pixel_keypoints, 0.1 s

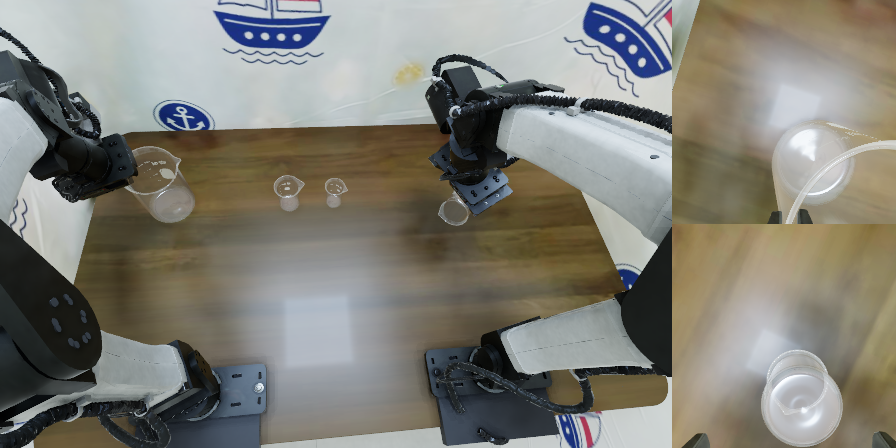R 235 -69 606, 32 20 93, 49 80 -34, 80. L -354 -75 564, -9 8 99, 92 -37 12, 8. Camera 607, 5 -44 -90

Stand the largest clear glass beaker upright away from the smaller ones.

R636416511616417506648478517 L242411498295436498284441500
